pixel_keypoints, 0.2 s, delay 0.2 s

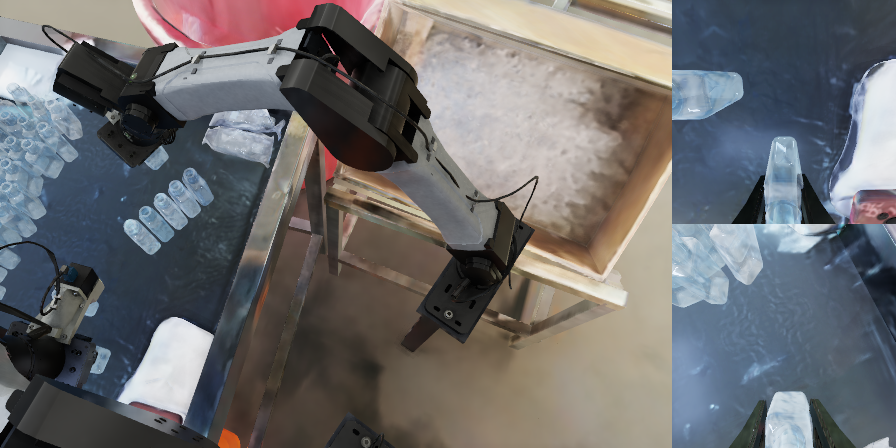R -303 -133 770, -42 2 91, 62 -72 30, 32. L -334 174 661, 5 20 98, 96 25 -10, 22. Camera 732, 0 -37 -93

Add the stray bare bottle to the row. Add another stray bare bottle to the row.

R316354514303393516323365512 L189707499261703500238694499
